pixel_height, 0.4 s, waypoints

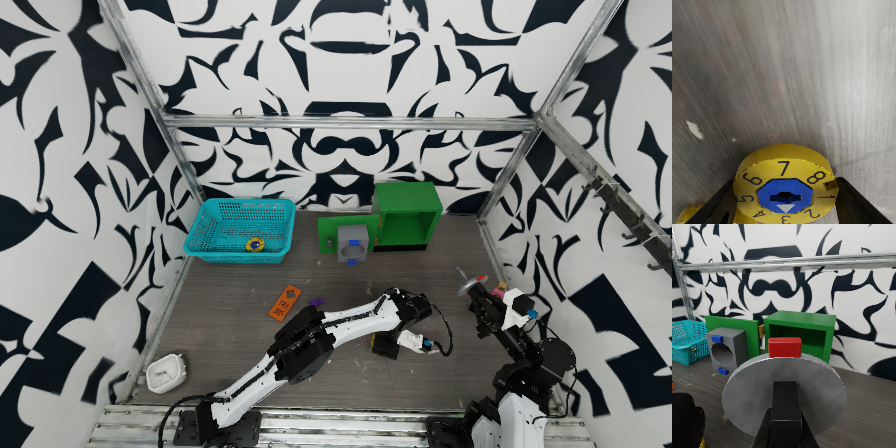R 346 618 313, -42 -5 91, 91 -1 42, 14. L 152 855 272, -1 100 0, -28 0 -96, 67. Camera 873, 1 76 65, 100 -1 0

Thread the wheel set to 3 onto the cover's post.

R477293256500501500486 L385337059500500500493
